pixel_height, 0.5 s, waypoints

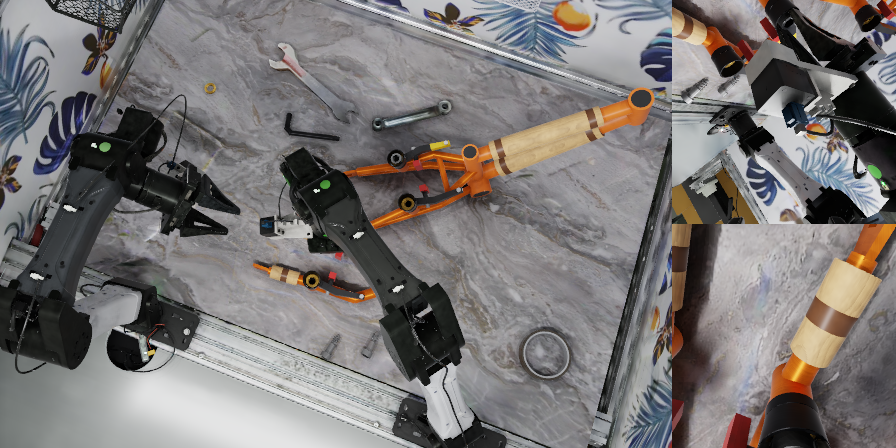R -12 1105 263, 0 100 0, -3 0 100, 20. L -175 960 254, 83 50 -25, 53 -56 64, 39. Camera 1181, 0 97 25, 100 0 0

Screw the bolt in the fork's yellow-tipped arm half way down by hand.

R328234078500576499496 L225219221500500500501
